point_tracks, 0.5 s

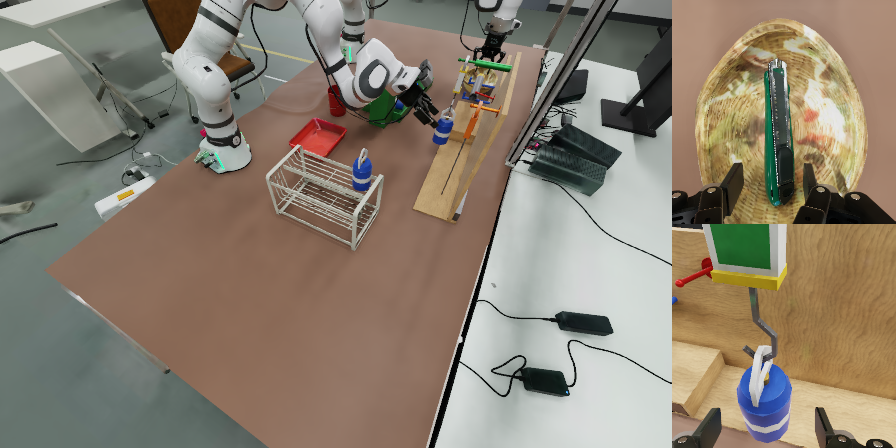R 360 -373 992, 78 51 37, -22 78 -59, 82. L 719 -754 1360, 1 59 81, 89 36 -27, 54. Camera 757, -1 -59 -80
0: (413.7, 97.4, 0.948)
1: (436.5, 112.3, 1.022)
2: (436.2, 128.1, 0.962)
10: (493.3, 43.5, 1.264)
11: (490.1, 72.3, 1.350)
12: (474.6, 69.2, 1.370)

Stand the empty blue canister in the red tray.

0: (422.3, 105.8, 0.969)
1: (443.7, 119.6, 1.045)
2: (444.4, 135.5, 0.984)
10: (493.3, 43.5, 1.264)
11: (490.0, 72.3, 1.351)
12: (474.6, 69.2, 1.370)
